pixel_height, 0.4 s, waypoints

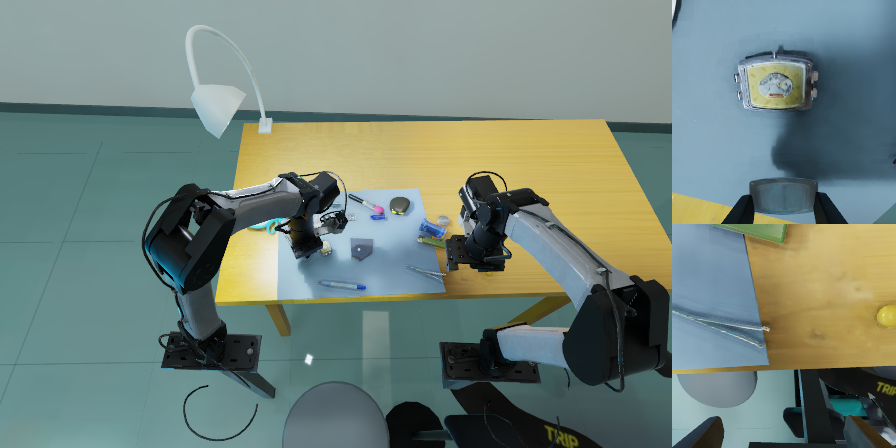R 298 769 338, -1 100 -1, 100 1 -3, 69. L -76 828 407, -2 100 -2, 45 0 -89, 37. Camera 873, 1 86 50, 100 -1 0

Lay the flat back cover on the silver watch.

R465266104500500500501 L308246051500500500496
